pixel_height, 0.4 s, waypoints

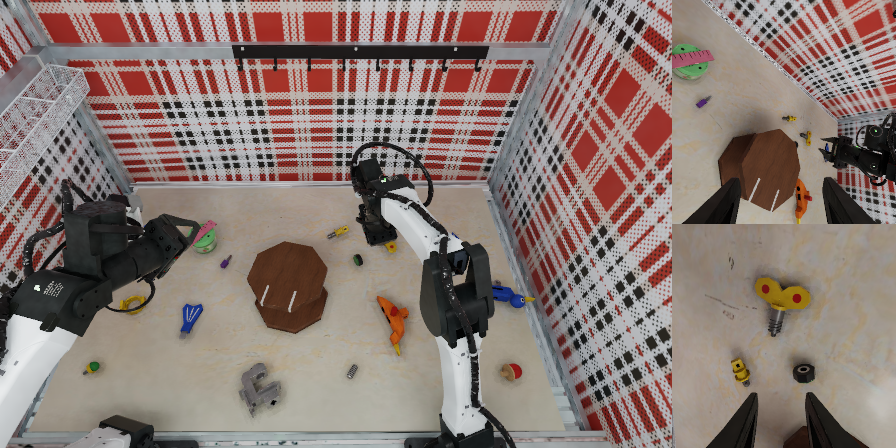R 103 757 596, 5 94 35, 26 33 -91, 35. L -270 558 430, 32 52 79, 67 -72 20, 55. Camera 876, 0 77 64, 100 -1 0

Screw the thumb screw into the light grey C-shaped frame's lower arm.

R381234066490523506499 L186236318500500500501
